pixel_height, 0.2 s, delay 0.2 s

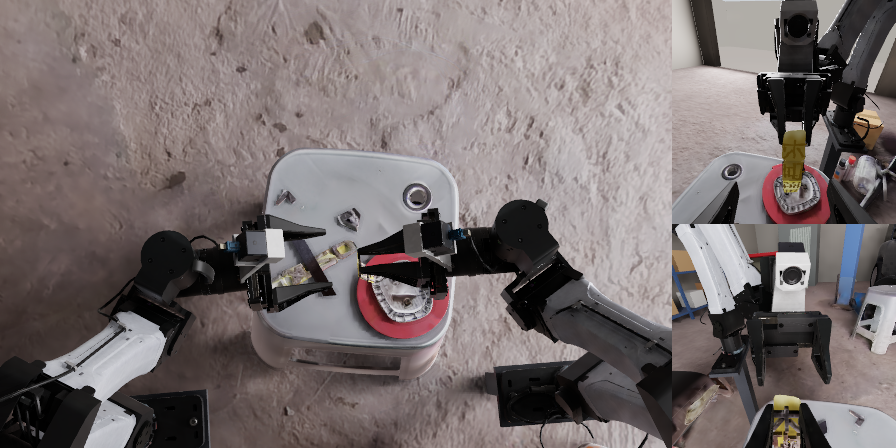R 40 876 127, -99 7 -8, -7 7 100, 20. L -21 888 130, 99 6 12, 12 -7 -99, 64. Camera 1065, 0 98 19, 100 0 0

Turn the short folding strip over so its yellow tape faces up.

R371257212506501507496 L320262191507503495498
